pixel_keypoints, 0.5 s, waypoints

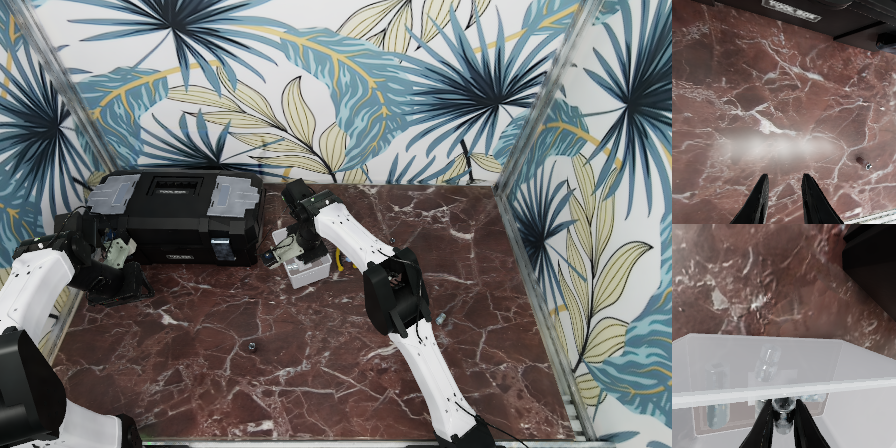R -88 77 1008, -24 46 86, -50 -82 30, 16. L -406 148 834, 25 39 88, 95 -27 -15, 27. Camera 880, 1 -62 -78

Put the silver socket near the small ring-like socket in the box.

R473512501466549502460535499 L264582500317602500300608499
